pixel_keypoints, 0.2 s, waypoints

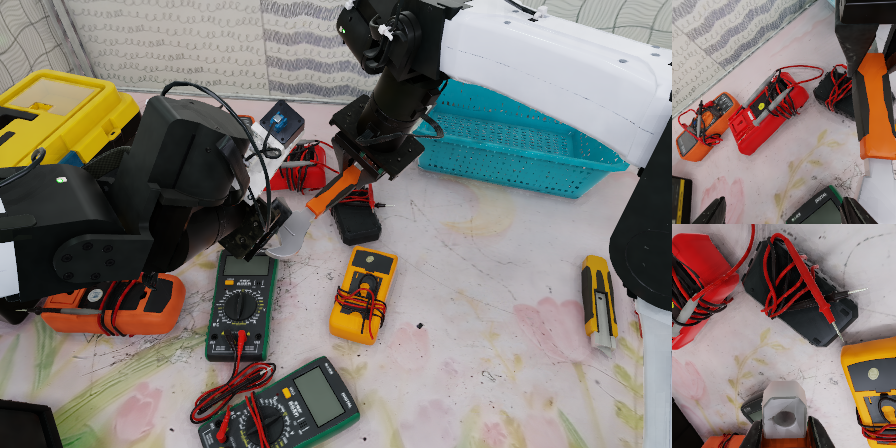R 26 -67 603, -28 45 85, 71 69 -13, 26. L -94 -43 519, 22 -28 93, 75 66 3, 66. Camera 560, 1 -66 -75

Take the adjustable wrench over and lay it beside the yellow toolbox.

R539313497493389491504404501 L376484481450480487398405483
